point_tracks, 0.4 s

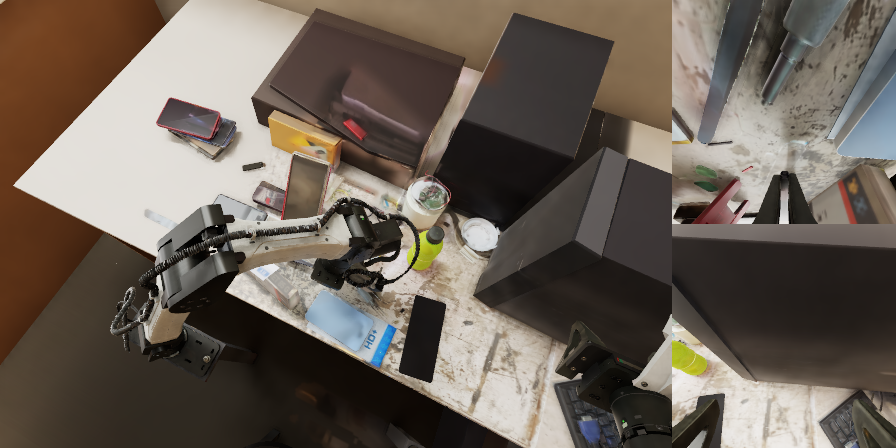R 372 161 463, 35 -46 81, 91 38 -18, 94. L -22 103 780, -24 33 91, -37 84 -40, 6. Camera 794, 0 -40 -92
0: (651.2, 430.6, 0.365)
1: (572.5, 326.8, 0.473)
2: (663.0, 364.8, 0.453)
10: (339.0, 256.7, 0.671)
11: (323.7, 275.2, 0.775)
12: (328.2, 264.8, 0.785)

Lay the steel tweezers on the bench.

0: (651.3, 430.7, 0.365)
1: (572.6, 326.8, 0.473)
2: (663.1, 364.8, 0.453)
10: (339.6, 260.6, 0.682)
11: (324.3, 275.6, 0.788)
12: (327.5, 267.6, 0.796)
